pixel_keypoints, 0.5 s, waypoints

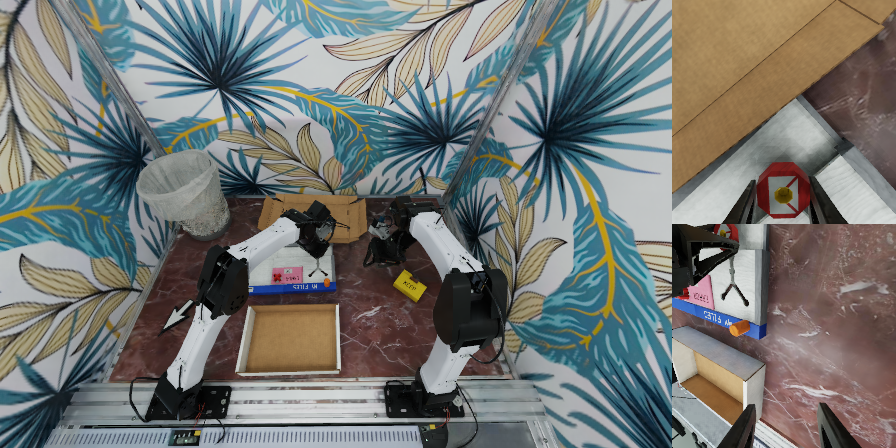R 112 122 751, -48 58 65, 87 19 46, 44. L -65 99 898, 17 43 89, 76 52 -39, 35. Camera 798, 1 -62 -78

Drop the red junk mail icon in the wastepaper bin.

R561528500529557504543561498 L472511484485537487476526483
